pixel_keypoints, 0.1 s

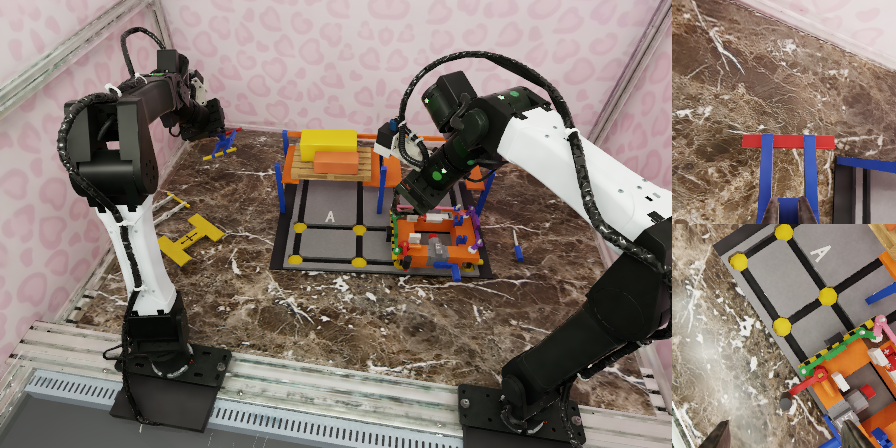R 123 -42 720, -40 41 82, 59 -57 57, 60. L -276 -220 976, 26 7 96, 94 -27 -23, 11. Camera 746, 0 -67 -74

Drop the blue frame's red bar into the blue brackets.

R599408491544486481565444492 L355333458393359460386365459
